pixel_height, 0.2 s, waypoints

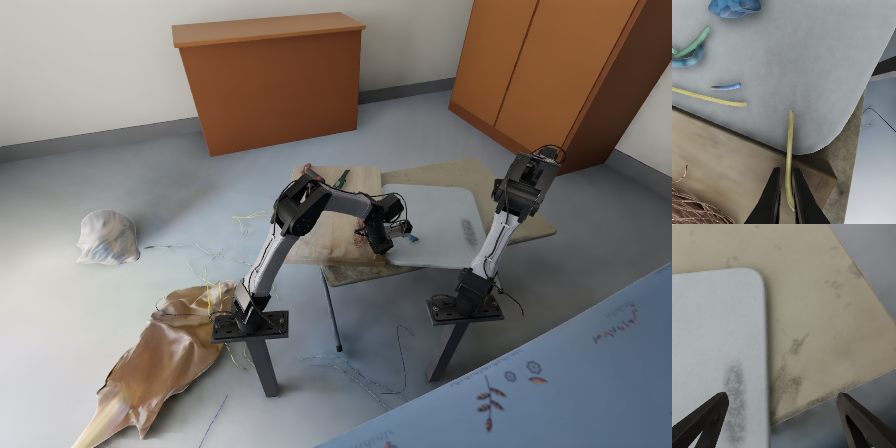R 603 725 916, 3 83 55, 99 7 -16, 91. L 160 838 766, 27 94 19, 30 10 -95, 11. Camera 853, 0 68 73, 100 0 0

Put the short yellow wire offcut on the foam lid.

R507197129500500500501 L382250021500499501489
